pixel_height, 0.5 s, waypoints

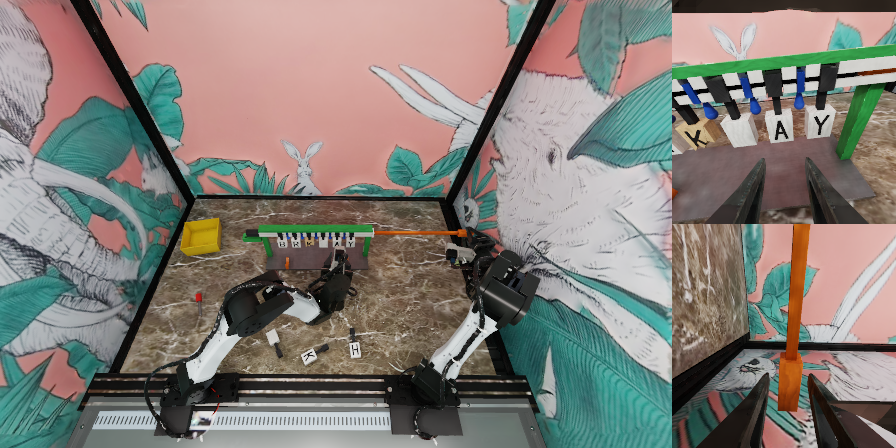R 464 748 568, -20 1 98, 1 -100 2, 41. L 16 807 509, 5 11 99, 100 7 -6, 42. Camera 897, 1 78 63, 100 -1 0

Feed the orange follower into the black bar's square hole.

R468233148501501499501 L337256090500500500499
